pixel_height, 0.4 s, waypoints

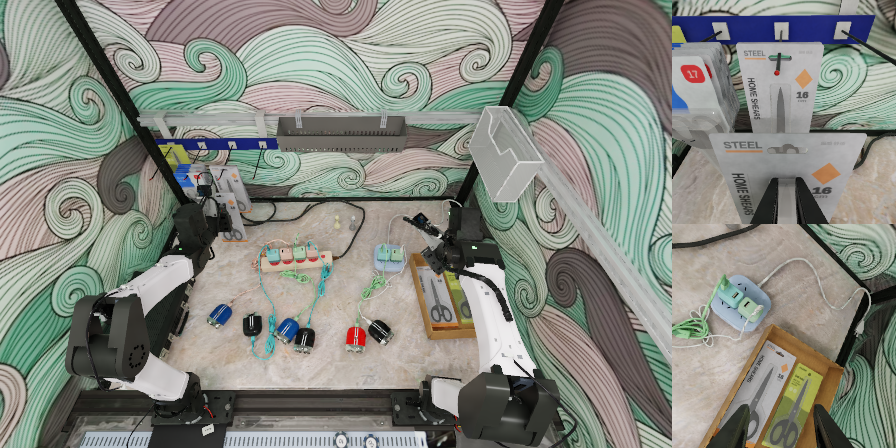R 263 652 445, 1 80 60, 79 -37 48, 46. L -360 642 605, -1 26 97, 100 1 0, 12. Camera 883, -1 77 64, 100 1 0

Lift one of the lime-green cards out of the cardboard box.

R451266190465534515499 L219199262510501499494
